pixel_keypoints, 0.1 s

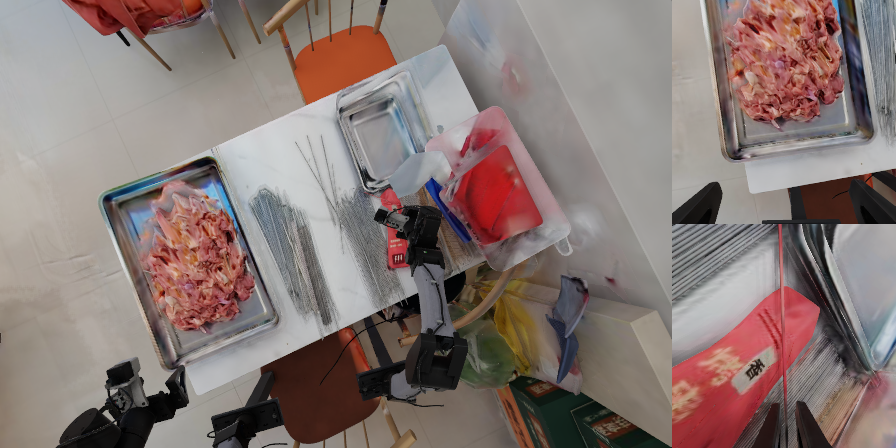R 216 -43 999, -5 -54 84, 28 -81 -51, 12. L -383 332 699, -11 -38 92, 96 -26 1, 92. Camera 1031, 0 -5 -100

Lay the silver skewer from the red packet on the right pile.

R579507516566484517572468513 L300807500
